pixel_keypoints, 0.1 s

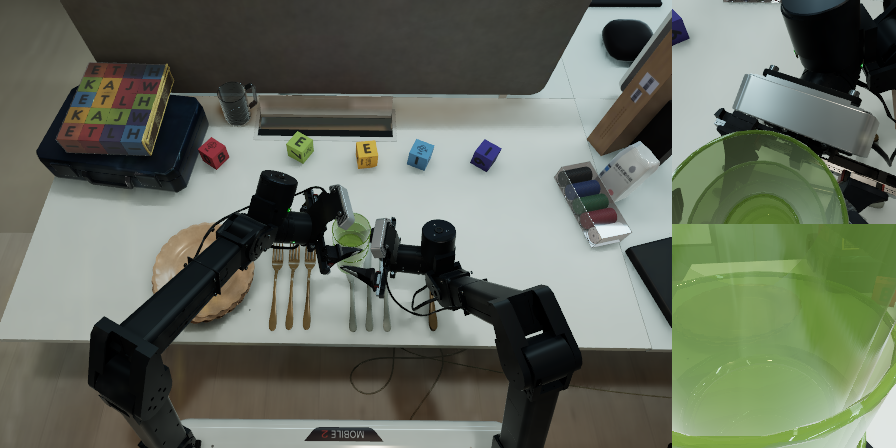R 29 58 928, -97 -10 23, 20 -86 47, 67. L 29 17 852, 85 8 52, 20 86 -46, 70. Camera 958, -1 -47 -88

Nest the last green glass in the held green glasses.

R572553500512557511516528490 L458508504518532515513498492
